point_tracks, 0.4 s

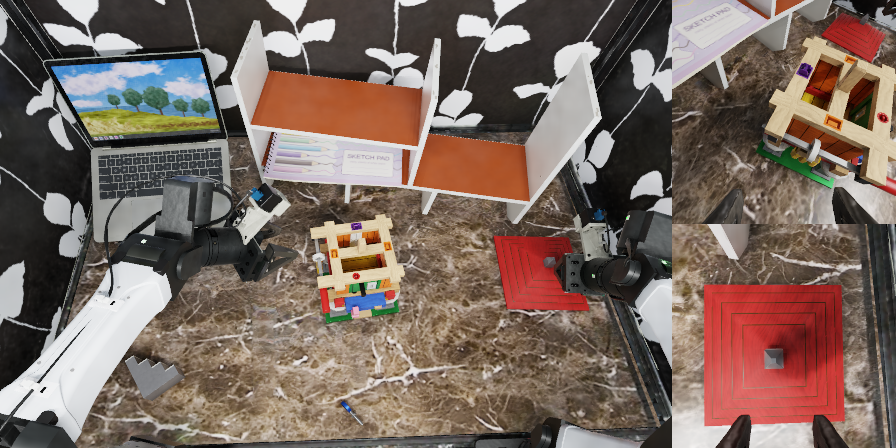R 441 87 773, 5 3 100, 100 3 -5, 41. L -91 32 697, 72 -1 69, 53 65 -54, 58. Camera 818, 1 -49 -87
0: (608.9, 276.5, 0.654)
1: (553.2, 269.7, 0.775)
2: (586.4, 270.8, 0.772)
10: (217.9, 246.5, 0.614)
11: (293.7, 258.9, 0.676)
12: (272.6, 227.8, 0.718)

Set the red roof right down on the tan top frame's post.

0: (601.4, 272.6, 0.677)
1: (545.8, 264.5, 0.797)
2: (577.6, 265.2, 0.796)
10: (218.0, 246.5, 0.615)
11: (293.8, 259.2, 0.677)
12: (272.7, 227.9, 0.720)
